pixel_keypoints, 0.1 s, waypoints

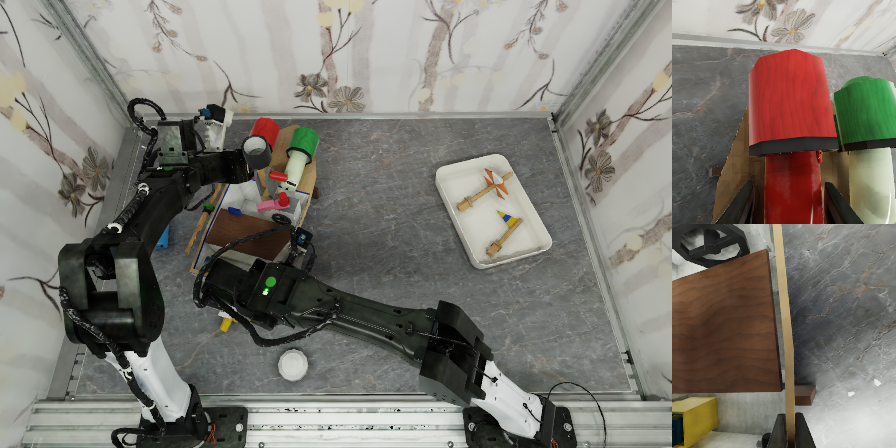R -116 105 793, -7 -11 99, 87 47 11, 7. L -181 -136 872, 61 -26 75, 79 12 -60, 49. Camera 858, 0 -45 -89

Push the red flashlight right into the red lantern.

R436605500437576500445583500 L370419499420406517415405483
